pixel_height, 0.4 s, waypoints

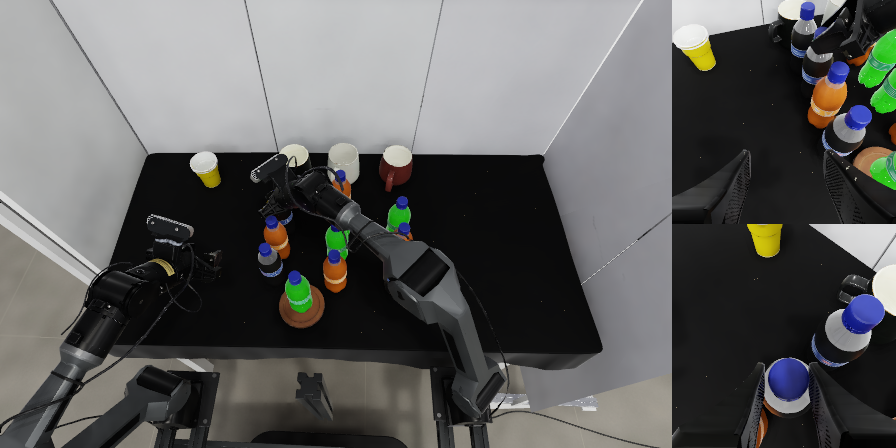R -156 751 541, -47 74 47, 71 0 70, 29. L -277 688 361, 22 70 68, 95 0 -31, 51. Camera 912, -2 85 52, 100 2 0

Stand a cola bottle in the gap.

R275193174502500503484 L204252224500500500501
